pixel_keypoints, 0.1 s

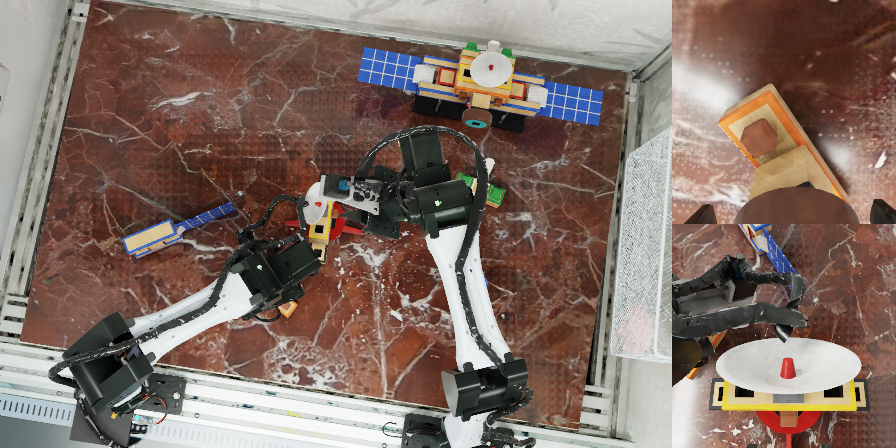R 18 -29 1138, -70 4 72, 13 -98 18, 27. L -120 127 1306, -1 17 98, 92 -38 7, 69. Camera 1361, 0 -17 -98

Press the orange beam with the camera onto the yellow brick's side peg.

R568466500509497500513450500 L429595499456590499415617500
